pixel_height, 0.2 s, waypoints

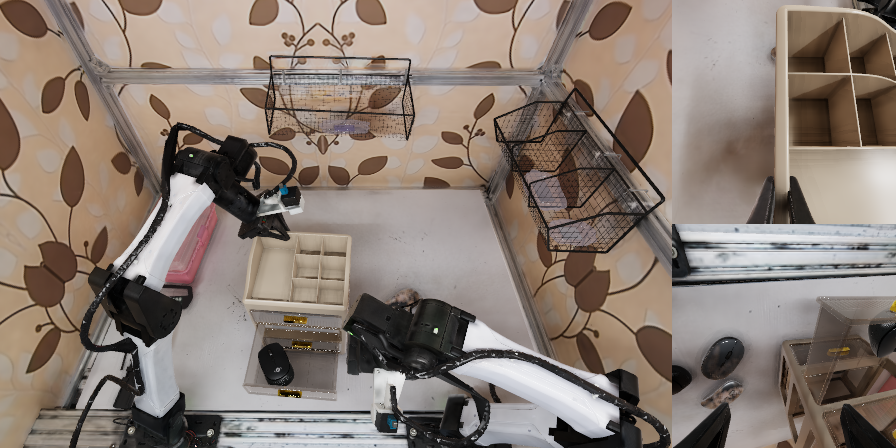R 61 685 218, -25 95 15, -97 -26 1, 80. L -117 605 464, 63 77 -5, -8 0 -100, 9. Camera 883, -1 78 63, 100 1 0

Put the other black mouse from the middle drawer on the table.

R349364209504485503501 L284234278500500500494
